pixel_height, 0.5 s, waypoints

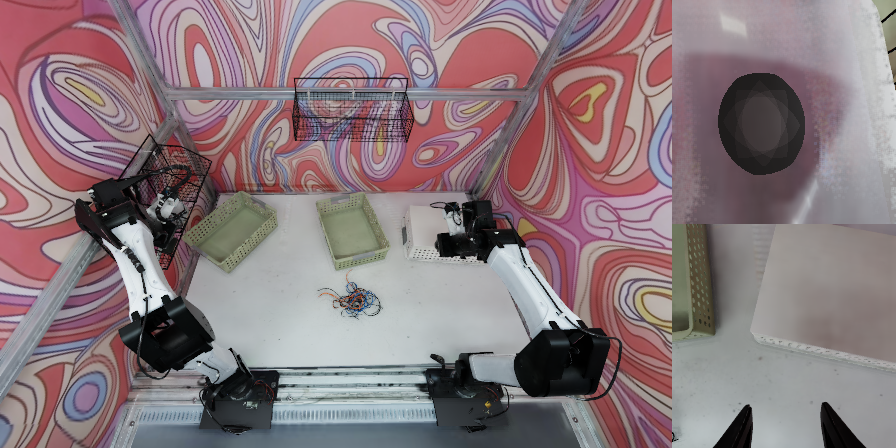R 331 689 474, -8 84 54, 99 1 14, 46. L -474 600 452, -27 82 51, 90 40 -18, 15. Camera 879, 0 78 63, 100 0 0

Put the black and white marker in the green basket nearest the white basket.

R445245190500500500499 L162233277499502500485
